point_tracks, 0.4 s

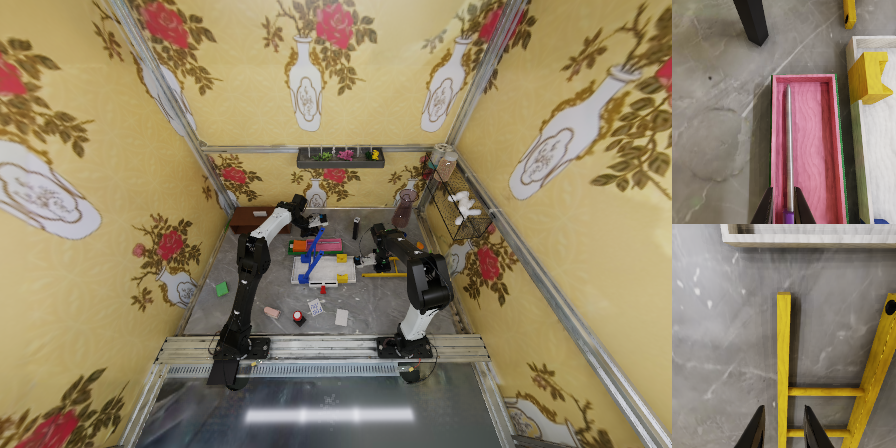R 192 202 907, 1 65 76, -1 -76 65, 27. L -89 49 999, 61 48 63, 3 78 -62, 14. Camera 893, -1 -65 -76
0: (382.7, 254.6, 0.815)
1: (379.0, 273.3, 0.892)
2: (377.5, 264.0, 0.922)
10: (300.9, 222.2, 0.923)
11: (318.0, 236.6, 0.988)
12: (318.2, 231.1, 1.009)

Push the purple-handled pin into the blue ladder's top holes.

0: (382.7, 254.6, 0.815)
1: (378.9, 273.3, 0.892)
2: (377.5, 264.1, 0.922)
10: (302.7, 225.8, 0.943)
11: (319.0, 240.1, 1.008)
12: (319.1, 234.8, 1.030)
